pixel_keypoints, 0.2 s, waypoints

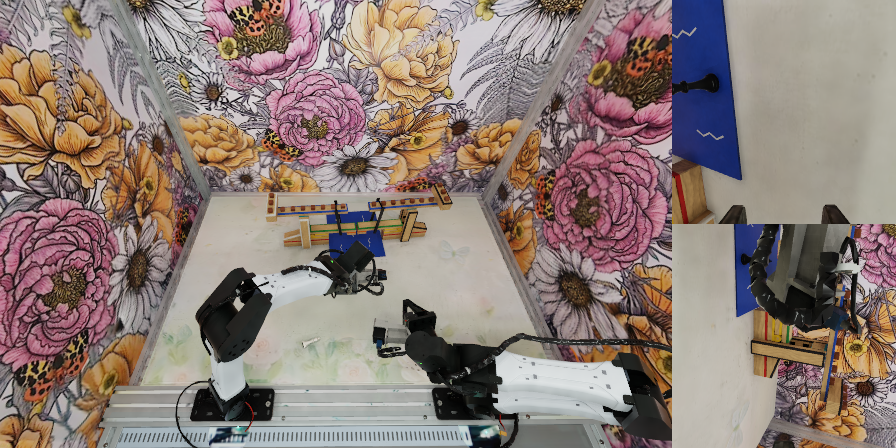R 182 204 748, -18 -53 83, -9 -83 -55, 0. L 39 155 900, 15 11 98, 3 99 -12, 36. Camera 866, 1 -64 -77

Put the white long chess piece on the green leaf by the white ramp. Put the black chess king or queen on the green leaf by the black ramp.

R597678492576620492576612492 L499597452504625438500593461
